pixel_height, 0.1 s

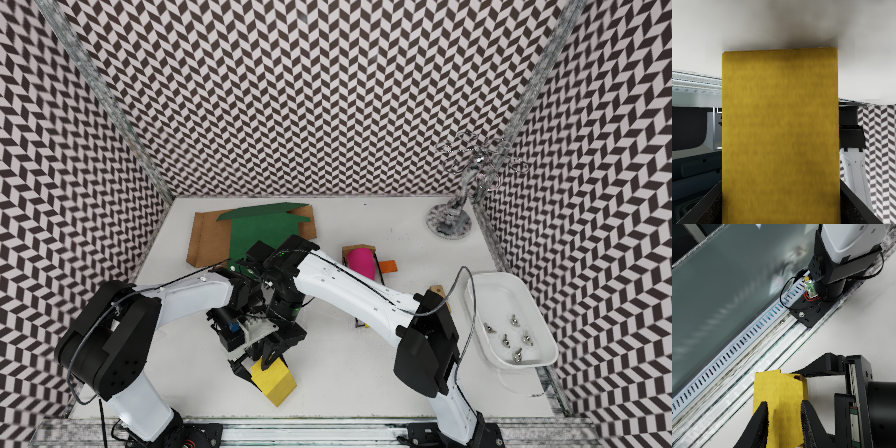R -147 606 161, -40 69 -60, -72 17 67, 25. L -148 711 158, 62 45 -64, 72 -1 69, 64. Camera 797, -1 77 64, 100 1 0

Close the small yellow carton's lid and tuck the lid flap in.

R262361185500499500499 L271374086500500500494
